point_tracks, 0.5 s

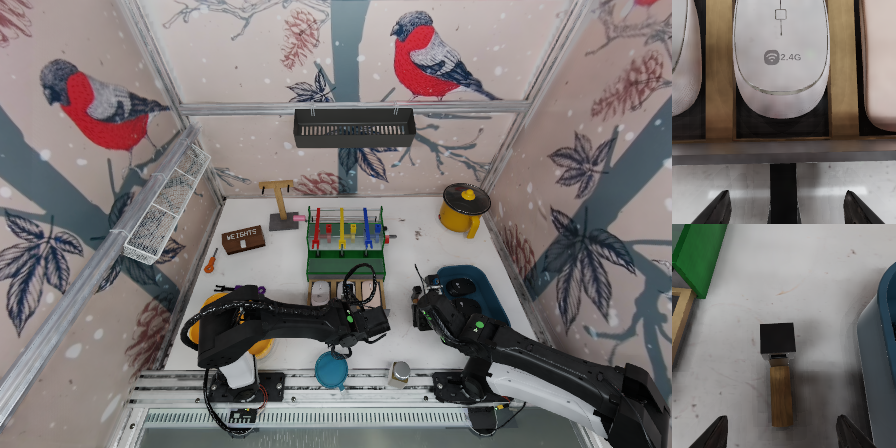R 268 248 815, -6 -5 100, 100 -8 5, 66. L 34 299 812, 4 23 97, 100 2 -4, 69. Camera 848, -1 -66 -75
0: (442.6, 322.9, 0.695)
1: (410.8, 307.7, 0.813)
2: (438.6, 305.0, 0.817)
10: (347.5, 329.6, 0.695)
11: (362.3, 323.9, 0.810)
12: (332.6, 322.9, 0.814)

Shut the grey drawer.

0: (442.7, 322.9, 0.695)
1: (410.8, 307.8, 0.813)
2: (438.6, 305.0, 0.817)
10: (347.3, 322.4, 0.707)
11: (360.4, 317.1, 0.823)
12: (333.7, 316.7, 0.826)
